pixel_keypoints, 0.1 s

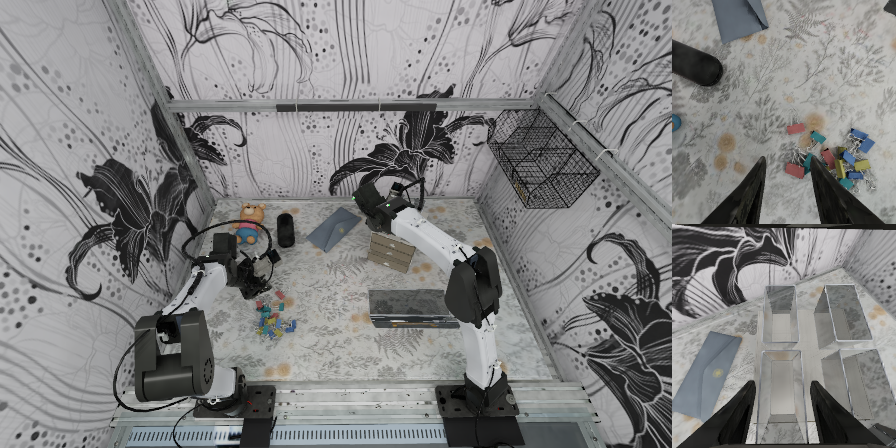R 170 -16 915, 33 -5 94, 89 35 -29, 57. L -216 177 866, 39 30 87, 56 67 -48, 45. Camera 882, 0 -64 -76

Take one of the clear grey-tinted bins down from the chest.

R545497506542491503561501508 L418586503437619497437593495
